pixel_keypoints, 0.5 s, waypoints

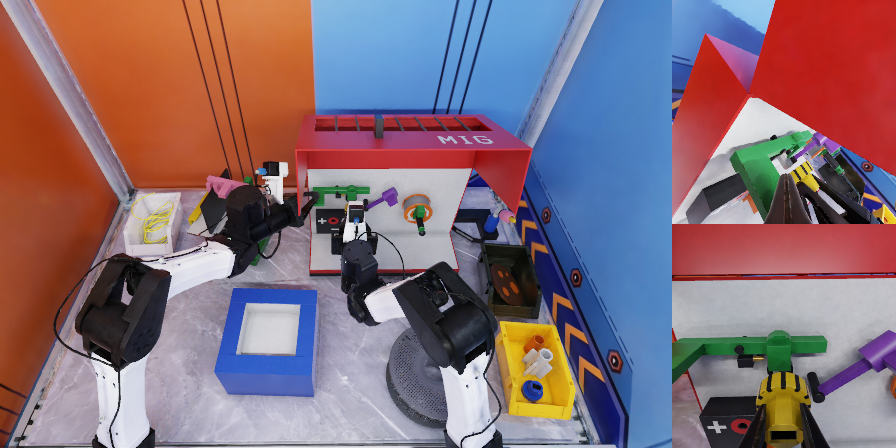R 41 -18 926, 1 -78 63, 100 1 0, 24. L -50 -63 897, 74 -45 50, 58 6 -81, 0. Camera 873, 0 -65 -76

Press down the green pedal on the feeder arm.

R518553503510490504523490504 L437506519483473518478473518
